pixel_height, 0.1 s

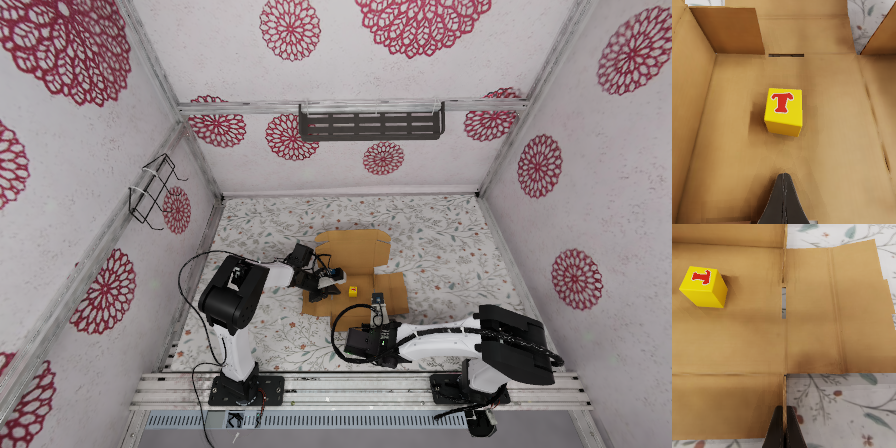R 110 849 302, 5 74 68, 100 -8 0, 2. L -17 875 414, 77 64 -1, -2 0 -100, 0. Camera 891, -2 78 63, 100 2 0

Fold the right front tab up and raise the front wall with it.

R377319051476501504498 L337292016500500500500
